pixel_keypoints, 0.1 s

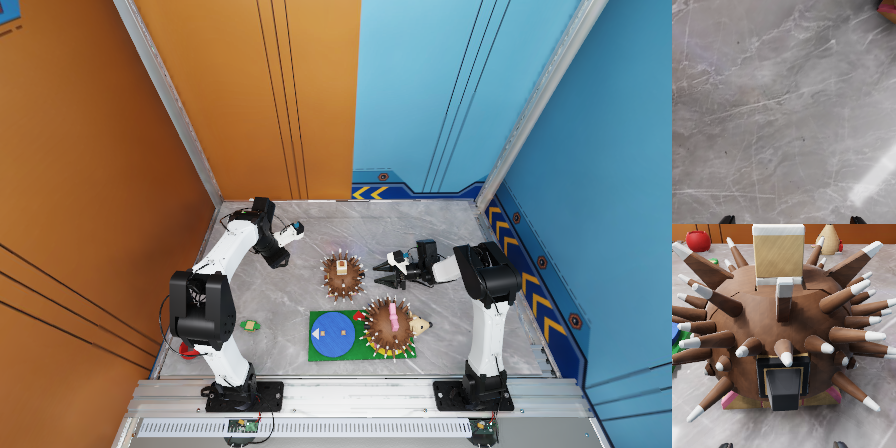R 140 173 939, -98 12 14, 0 -77 64, 44. L -179 110 888, 18 47 87, 61 64 -47, 53. Camera 884, -1 -65 -76

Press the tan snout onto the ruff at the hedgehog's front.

R576571500542590496540561503 L417529494442559501426535499
